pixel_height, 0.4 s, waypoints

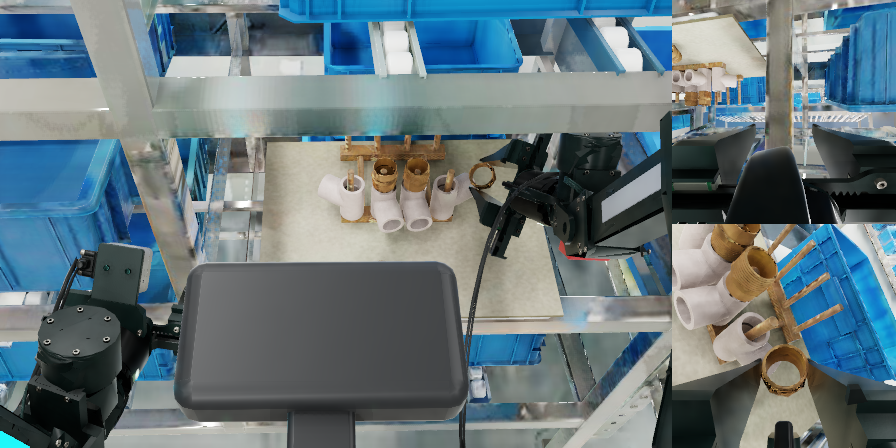R 190 732 556, -43 57 70, 35 -61 71, 36. L -191 666 356, 14 43 89, -99 0 16, 64. Camera 799, 0 83 55, 100 0 0

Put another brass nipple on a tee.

R467157113456535560484 L156289133500500500499
